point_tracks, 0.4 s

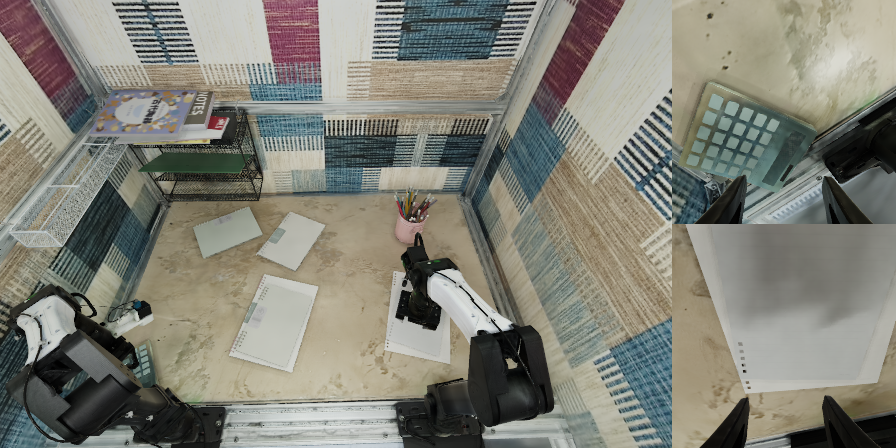R 205 258 851, 1 64 77, 95 24 -21, 55. L -494 318 760, 18 67 72, 83 28 -48, 55. Camera 905, 0 -63 -78
0: (422.4, 300.6, 0.758)
1: (399.6, 317.1, 0.859)
2: (427.9, 325.6, 0.843)
10: (89.5, 337.5, 0.674)
11: (135.5, 366.3, 0.742)
12: (118.8, 351.0, 0.778)

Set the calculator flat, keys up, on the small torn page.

0: (422.4, 300.6, 0.758)
1: (399.7, 317.2, 0.858)
2: (427.9, 325.7, 0.842)
10: (76.7, 354.2, 0.672)
11: (113.3, 389.3, 0.732)
12: (100.1, 369.4, 0.769)
